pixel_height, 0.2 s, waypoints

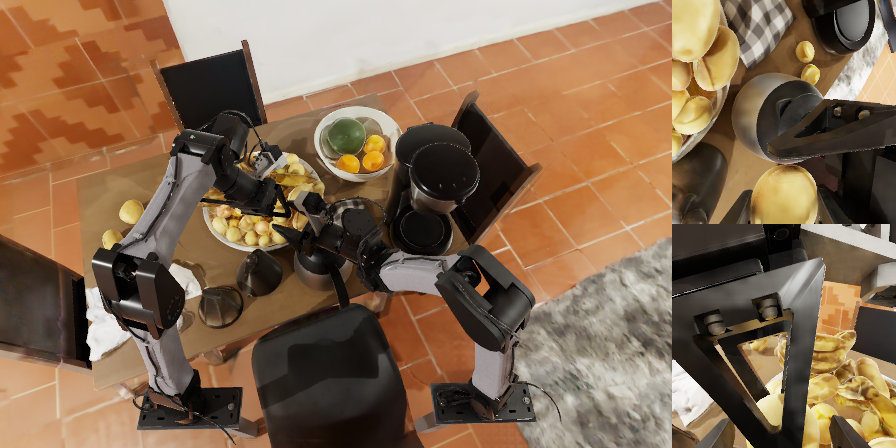R -109 731 451, -89 1 45, 45 1 89, 61. L -120 722 455, 57 82 0, 76 -53 -37, 38. Camera 934, 0 86 51, 100 0 0

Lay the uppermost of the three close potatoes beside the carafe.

R285216203500500500501 L280212212500500500462
